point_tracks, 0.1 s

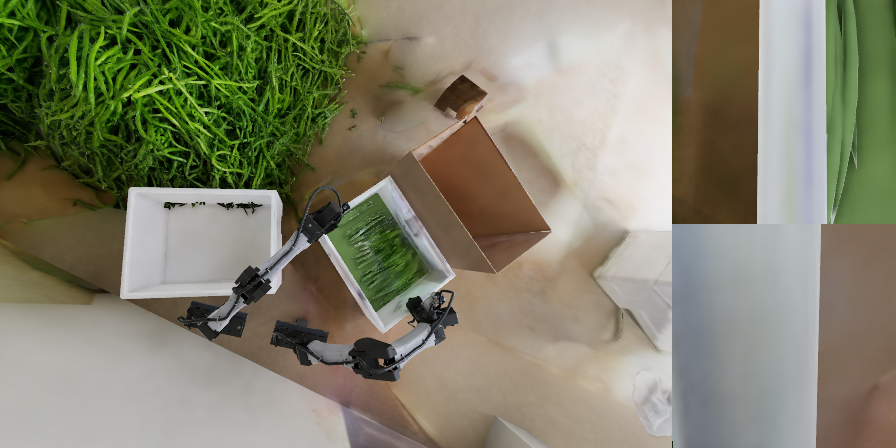R 333 340 1043, 2 -6 100, 54 84 4, 22. L -22 -30 1024, 27 -19 94, 55 84 1, 21. Camera 1232, 13 -10 -99
0: (421.8, 314.2, 0.923)
1: (409.9, 298.1, 1.042)
2: (415.0, 306.2, 1.044)
10: (321.6, 222.0, 0.911)
11: (333.4, 221.0, 1.024)
12: (328.1, 212.9, 1.024)

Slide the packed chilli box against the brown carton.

0: (423.0, 311.8, 0.927)
1: (412.3, 298.1, 1.046)
2: (414.7, 301.9, 1.047)
10: (321.0, 221.7, 0.910)
11: (332.6, 217.8, 1.021)
12: (330.0, 213.9, 1.021)
